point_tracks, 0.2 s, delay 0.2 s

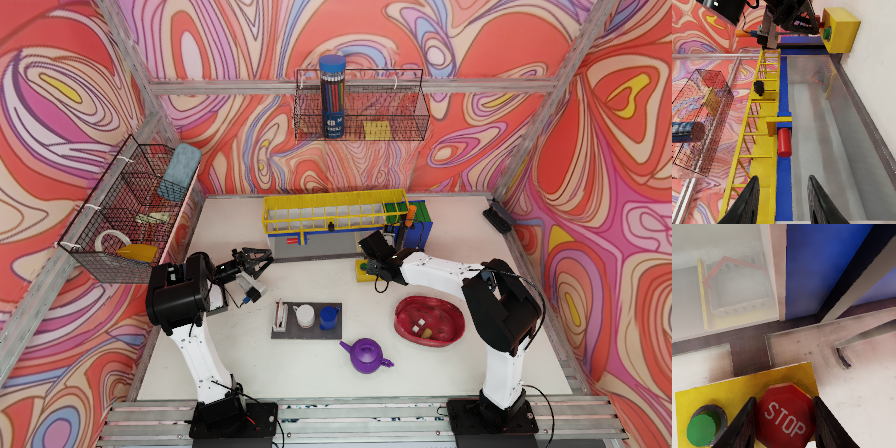R 146 117 969, 8 2 100, 99 10 -9, 38. L -194 93 901, 90 -34 28, 0 64 77, 36. Camera 891, 0 -64 -77
0: (386.2, 266.5, 0.849)
1: (373.9, 260.8, 0.971)
2: (392.7, 262.9, 0.966)
10: (227.1, 272.6, 0.868)
11: (270.2, 261.8, 0.923)
12: (266.9, 250.9, 0.880)

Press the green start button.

0: (385.6, 266.6, 0.855)
1: (371.5, 261.0, 0.978)
2: (394.9, 263.9, 0.971)
10: (227.1, 272.5, 0.867)
11: (270.2, 261.8, 0.923)
12: (266.9, 250.8, 0.879)
